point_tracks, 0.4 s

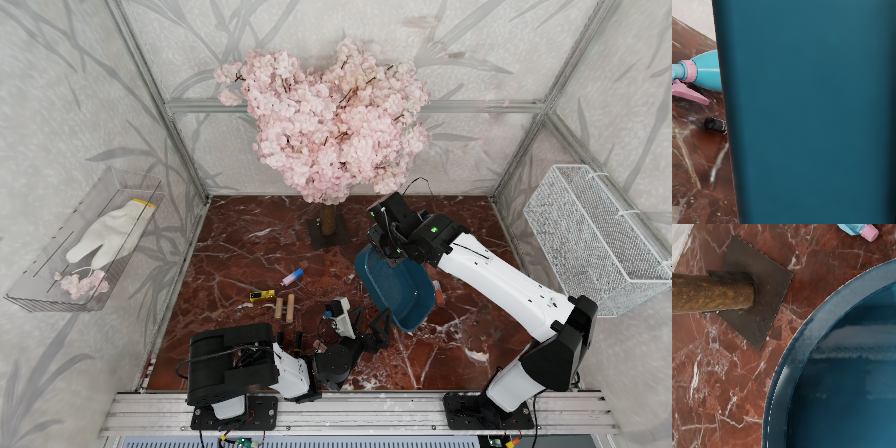R 104 44 768, -20 4 98, 54 84 7, 4. L 91 219 764, 55 -62 56, 62 -14 -77, 92. Camera 889, 0 -63 -77
0: (396.9, 242.3, 0.650)
1: (375.3, 237.6, 0.767)
2: (380.4, 245.6, 0.769)
10: (347.0, 353.7, 0.697)
11: (389.9, 314.2, 0.720)
12: (357.5, 310.6, 0.807)

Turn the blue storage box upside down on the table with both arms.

0: (394.4, 244.9, 0.647)
1: (370.7, 242.8, 0.762)
2: (374.8, 249.7, 0.763)
10: (350.9, 348.1, 0.699)
11: (383.5, 307.1, 0.743)
12: (368.5, 305.8, 0.785)
